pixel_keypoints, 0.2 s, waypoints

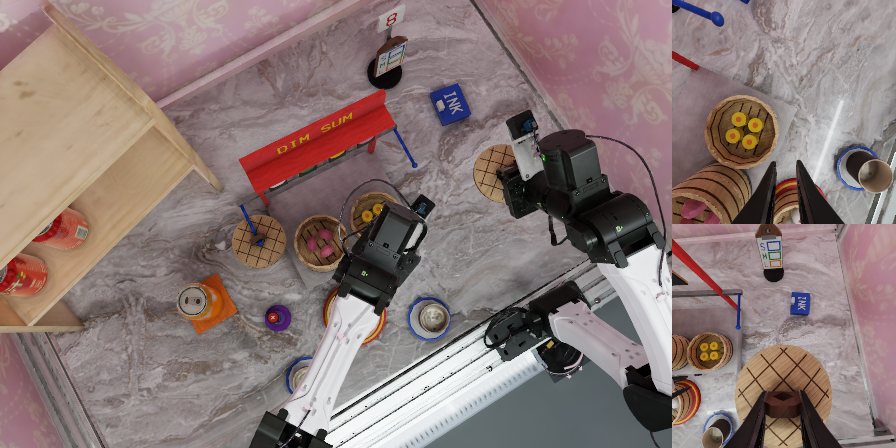R 280 -85 916, -24 -35 90, 91 -41 8, 30. L 105 35 1021, 28 -18 94, 78 61 -12, 20. Camera 1144, 0 -18 -98

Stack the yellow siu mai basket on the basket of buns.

R719455496667427497686414496 L548544522569527520548507520
